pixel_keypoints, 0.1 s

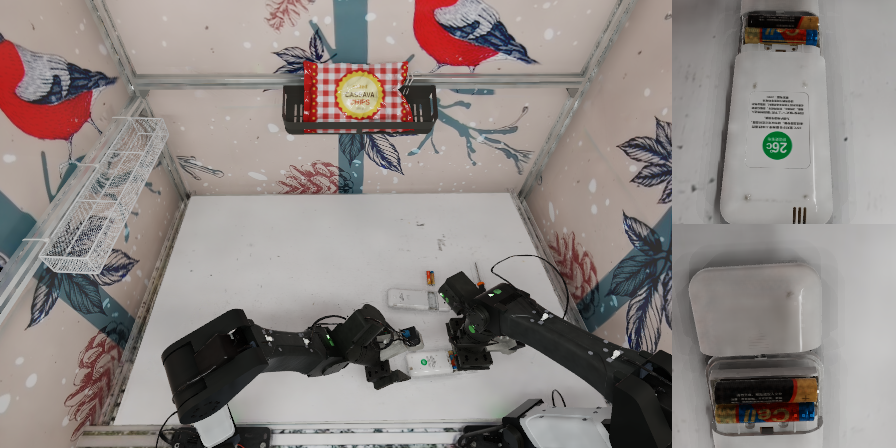R 281 299 818, -1 64 76, 4 76 -64, 57. L 148 309 817, 77 36 52, 10 75 -65, 79. Camera 885, 0 -64 -77

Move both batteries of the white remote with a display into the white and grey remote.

R638663500618669503627723497 L528686496573736492563666497
